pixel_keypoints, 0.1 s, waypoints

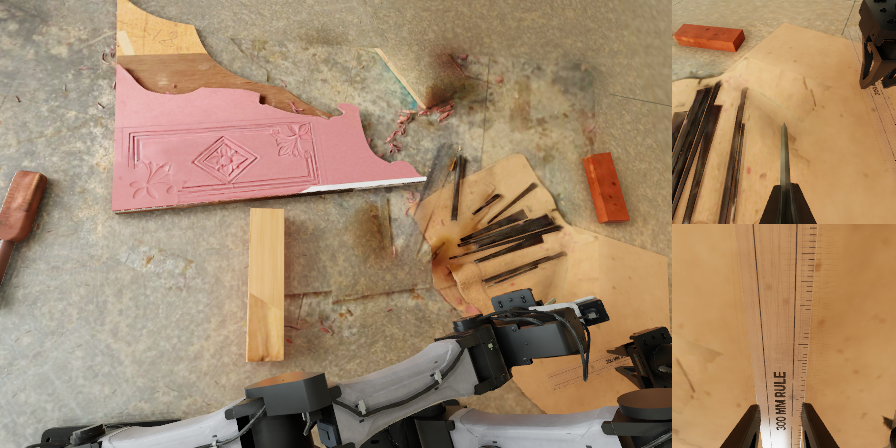R 524 250 701, -12 28 95, 26 93 -24, 30. L 349 152 652, 70 -7 71, 30 93 -20, 7. Camera 712, 14 -28 -95

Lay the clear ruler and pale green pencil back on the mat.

R838712521772690514780719520 L678661513710645504705628503
